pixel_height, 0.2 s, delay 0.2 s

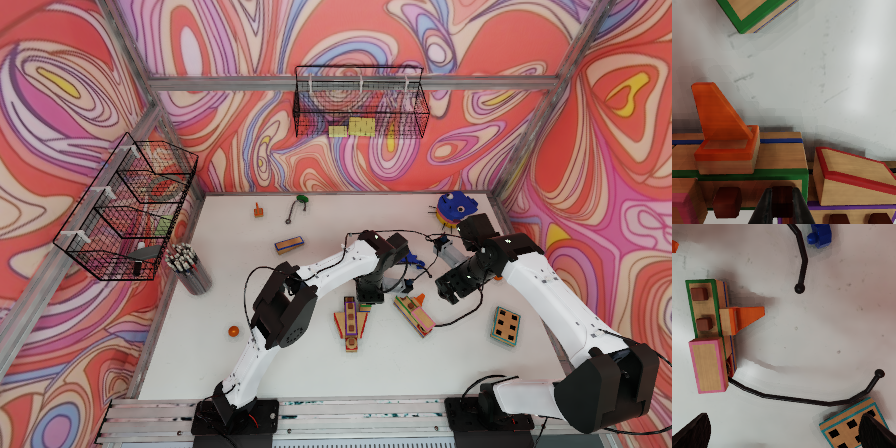R 308 724 383, -6 97 21, 85 -6 52, 91. L 89 819 390, -1 100 -1, 3 -1 -100, 13. Camera 891, 0 78 63, 100 0 0

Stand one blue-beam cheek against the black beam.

R455285166500500500501 L367302069501502498487
